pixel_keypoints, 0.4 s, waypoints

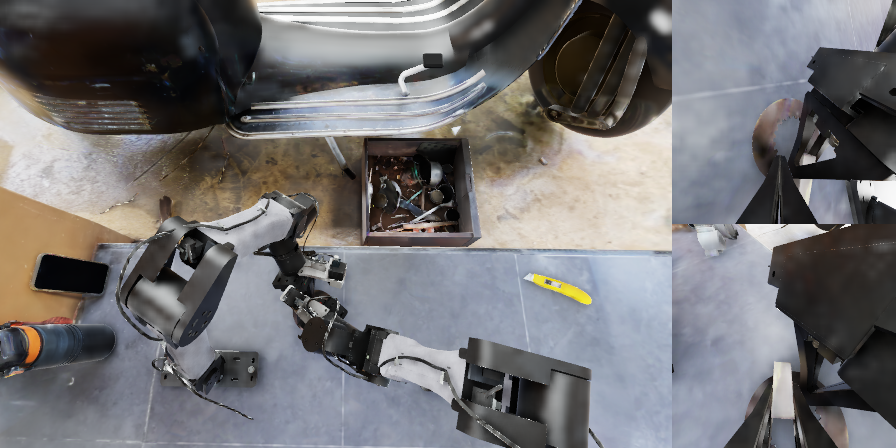R -73 185 735, -60 -20 77, 60 -76 27, 18. L -62 160 745, 30 80 52, -28 60 -75, 0. Camera 775, -1 -30 -95

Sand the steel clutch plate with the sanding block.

R500672489465646498472632494 L452546513469608519472598518
